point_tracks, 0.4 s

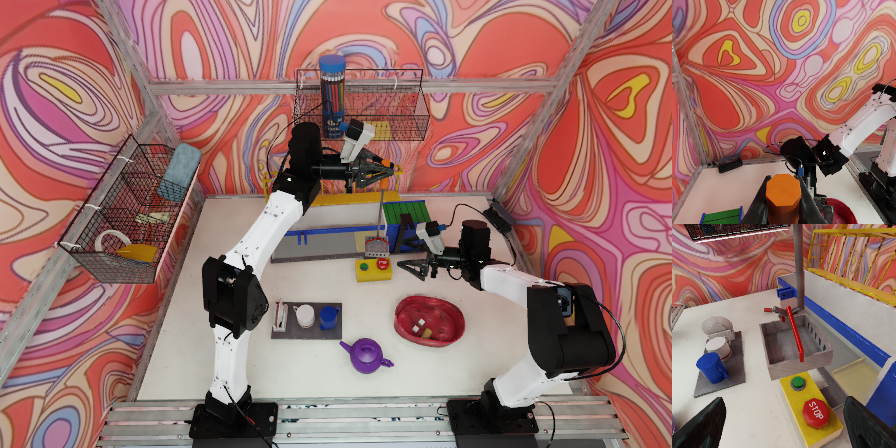R 185 79 853, -94 -7 34, 29 -67 68, 80. L 113 -119 677, 99 5 -9, -10 77 -63, 17. Camera 891, 0 -64 -77
0: (450.7, 257.7, 0.813)
1: (401.1, 267.1, 0.819)
2: (406.5, 240.2, 0.887)
10: (333.1, 167.2, 0.688)
11: (388.4, 174.9, 0.665)
12: (388.2, 163.6, 0.689)

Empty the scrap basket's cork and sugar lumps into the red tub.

0: (442.8, 264.6, 0.805)
1: (391.7, 264.9, 0.841)
2: (407.2, 242.0, 0.901)
10: (315.9, 160.9, 0.699)
11: (369.8, 153.9, 0.684)
12: (368.4, 148.0, 0.696)
